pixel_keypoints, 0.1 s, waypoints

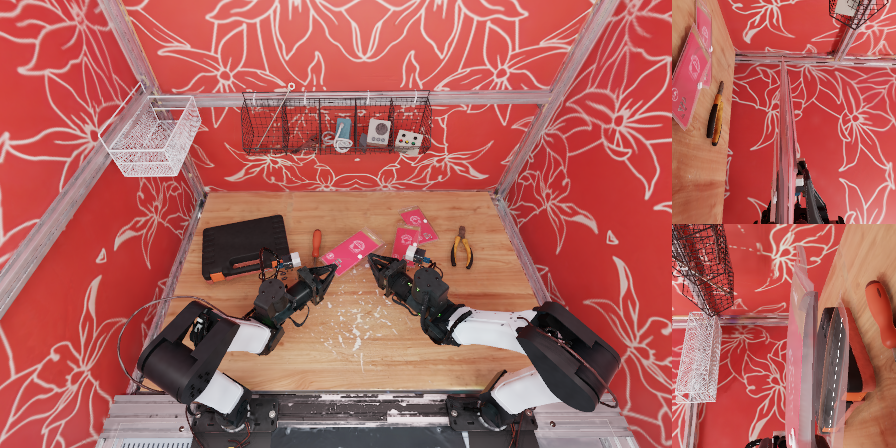R 97 95 828, -62 -53 58, 9 69 72, 19. L -10 119 822, 75 -51 41, -3 -65 -76, 9. Camera 875, -1 -64 -77

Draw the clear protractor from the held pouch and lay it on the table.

R571597500537548503537558496 L459611504495566506496573498
